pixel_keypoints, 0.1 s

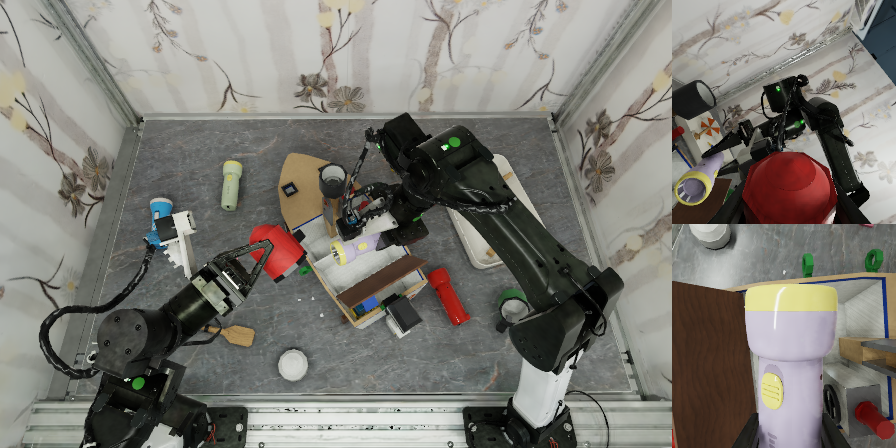R 73 22 723, -37 49 79, -43 -84 33, 38. L -99 33 558, 76 -65 11, 16 3 -99, 56. Camera 858, 0 -45 -89

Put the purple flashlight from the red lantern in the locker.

R565471543542535544536523528 L360622500428538537429535466
